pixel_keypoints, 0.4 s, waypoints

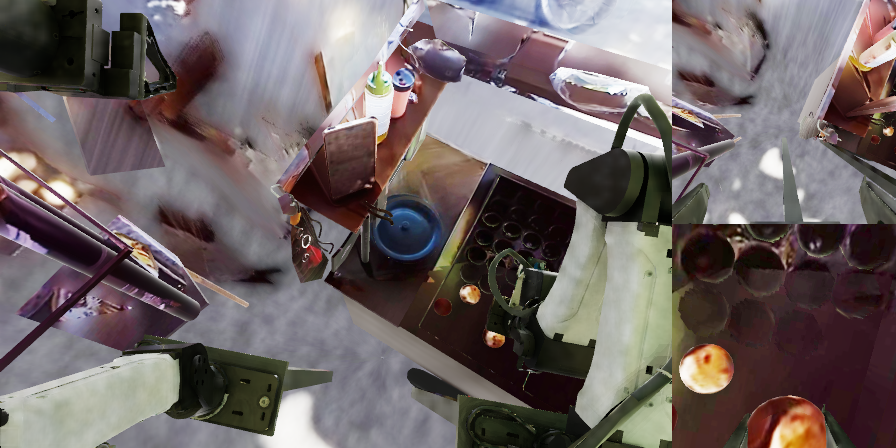R 340 174 728, 21 2 98, 94 26 -21, 40. L -203 -137 344, 18 -7 98, 98 11 -18, 92. Camera 829, -9 -37 -92

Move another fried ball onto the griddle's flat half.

R772650468738622469764652461 L142190499338286500235278499
